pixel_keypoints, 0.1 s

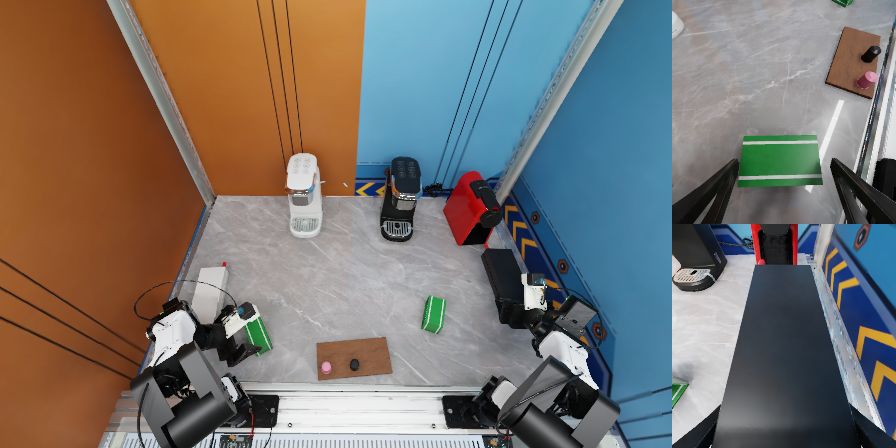R 500 220 844, 2 -21 98, 100 2 -1, 81. L -230 296 809, 62 22 75, 47 66 -58, 95. Camera 877, 0 -64 -76

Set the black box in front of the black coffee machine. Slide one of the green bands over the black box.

R703650500665615500686616500 L373664496421693497407633501
